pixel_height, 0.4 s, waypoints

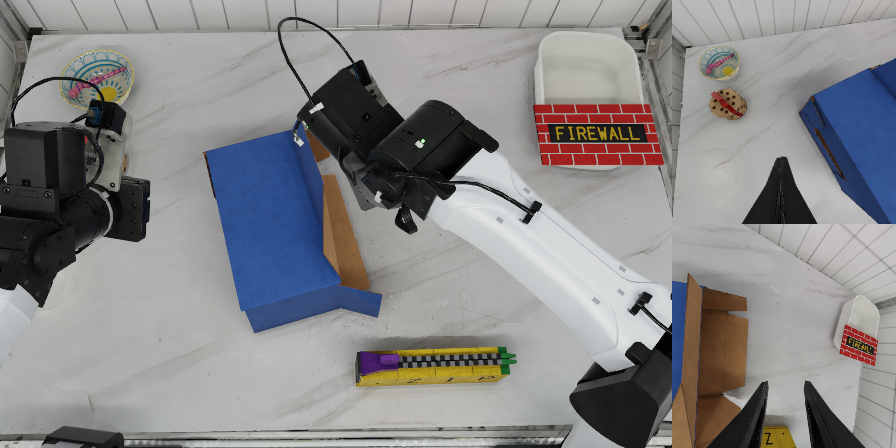R 73 613 355, 13 81 57, 90 -33 27, 39. L -253 647 330, 12 77 62, 98 -1 -18, 0. Camera 846, 0 91 40, 100 0 0

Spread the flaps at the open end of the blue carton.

R389160228498500503501 L134192199
